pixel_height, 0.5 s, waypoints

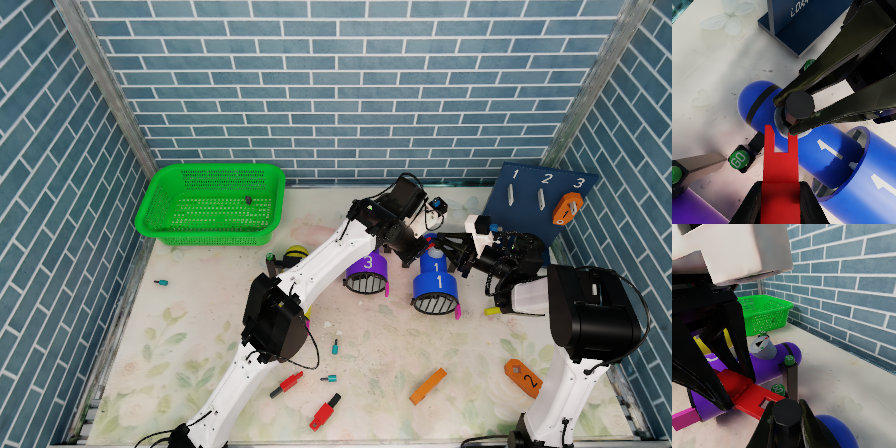R 242 739 546, -85 2 53, 53 3 85, 18. L 185 742 525, 52 80 29, 51 -2 -86, 24. Camera 886, 0 78 63, 100 0 0

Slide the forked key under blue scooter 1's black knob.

R440240148502497499482 L421252131504501497476
